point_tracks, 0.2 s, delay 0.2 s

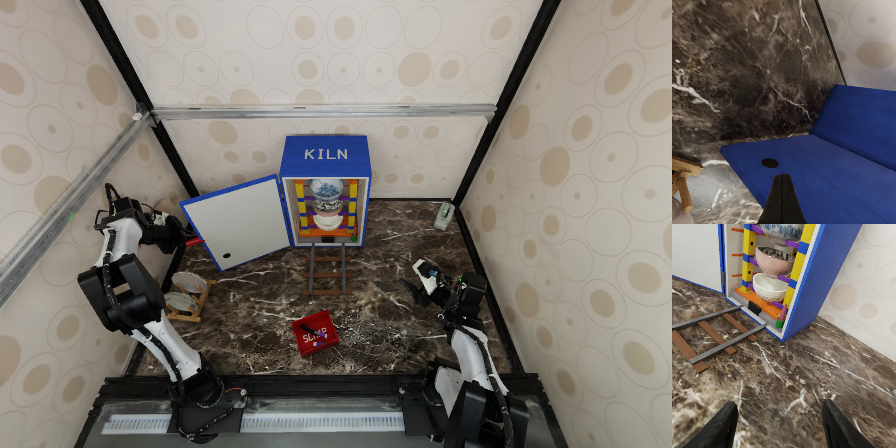R 225 149 844, -56 -42 71, 74 -63 21, 60. L -463 37 918, 44 6 90, 54 -81 -21, 0. Camera 907, 0 -64 -77
0: (445.4, 298.6, 0.759)
1: (402.4, 283.1, 0.836)
2: (420.8, 265.2, 0.852)
10: (155.4, 234.5, 0.810)
11: (194.2, 233.1, 0.916)
12: (191.4, 238.0, 0.920)

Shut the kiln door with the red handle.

0: (445.4, 298.6, 0.759)
1: (402.3, 283.2, 0.836)
2: (420.9, 265.1, 0.853)
10: (155.2, 249.0, 0.761)
11: (195.2, 247.9, 0.868)
12: (192.3, 253.4, 0.870)
